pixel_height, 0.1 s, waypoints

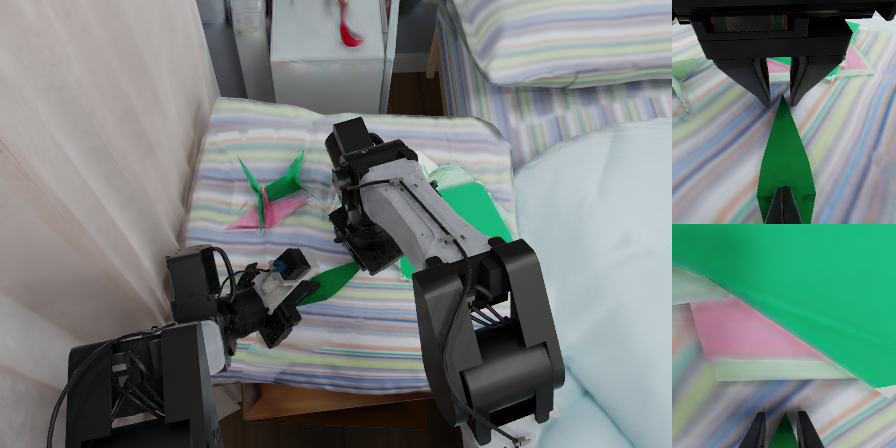R 47 779 326, 0 100 2, 56 2 -83, 22. L -32 774 275, 75 46 47, 52 3 -86, 0. Camera 793, 0 90 44, 100 0 0

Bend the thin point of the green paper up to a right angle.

R366257013500501499501 L310292008494497503500
